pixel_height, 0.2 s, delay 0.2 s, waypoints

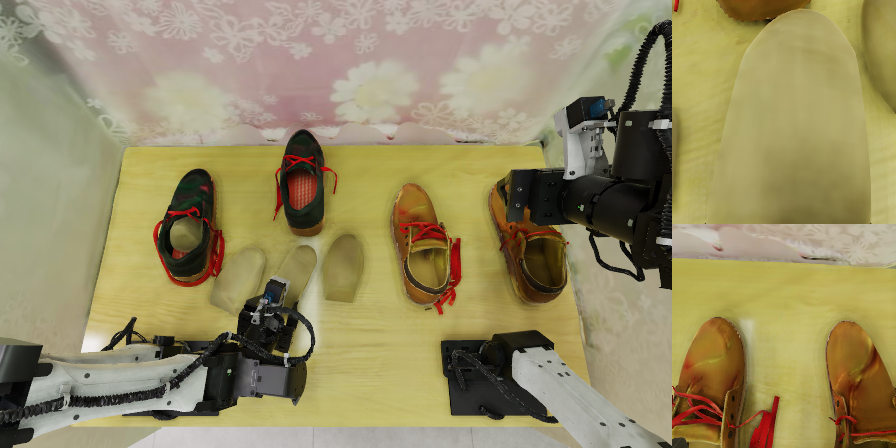R 289 448 199, -4 83 56, 100 0 6, 94. L -108 696 56, 23 66 72, 94 2 -33, 55. Camera 720, 0 95 30, 100 0 0

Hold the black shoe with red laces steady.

R536185273500500500500 L281300030502500499460
